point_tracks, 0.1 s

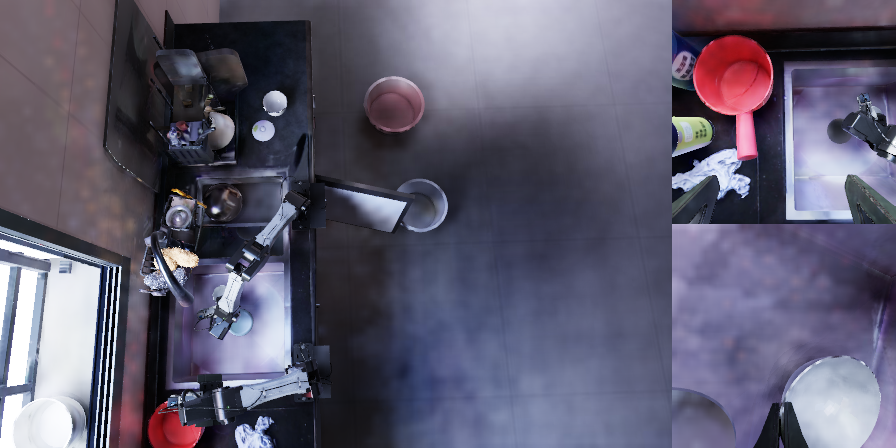R -449 321 1916, -37 -4 93, -21 -97 -12, 5. L -389 511 1404, -47 22 85, -2 -97 24, 92. Camera 1983, 0 -23 -97
0: (229.1, 310.0, 1.805)
1: (225.1, 306.9, 1.918)
2: (223.6, 301.0, 1.915)
10: (214.0, 401.8, 1.301)
11: (204.6, 377.8, 1.417)
12: (202.8, 418.2, 1.390)

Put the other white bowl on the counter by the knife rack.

0: (228.1, 308.1, 1.712)
1: (222.8, 306.8, 1.823)
2: (221.8, 301.7, 1.822)
10: (214.1, 401.8, 1.301)
11: (204.5, 377.8, 1.417)
12: (202.8, 418.2, 1.390)
